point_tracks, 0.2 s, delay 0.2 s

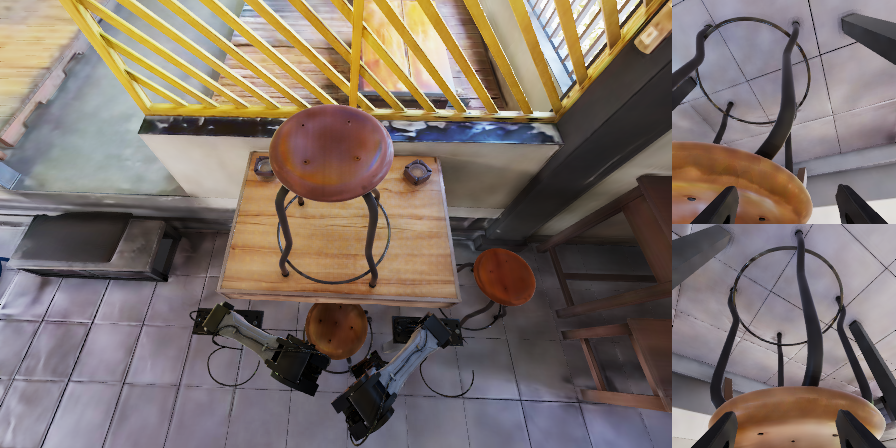R 107 530 1069, -14 23 96, -85 46 -24, 67. L -135 479 1102, 7 27 96, -93 -33 16, 67. Camera 942, -1 -46 -89
0: (372.6, 372.3, 0.953)
1: (373.6, 356.9, 1.079)
2: (354.6, 370.2, 1.058)
10: (295.0, 351.5, 0.986)
11: (291.4, 341.8, 1.109)
12: (311.7, 350.8, 1.095)

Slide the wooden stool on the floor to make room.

0: (372.2, 371.3, 0.996)
1: (369.9, 354.9, 1.123)
2: (354.6, 371.4, 1.097)
10: (295.1, 352.3, 1.026)
11: (293.7, 340.0, 1.151)
12: (311.3, 352.4, 1.133)
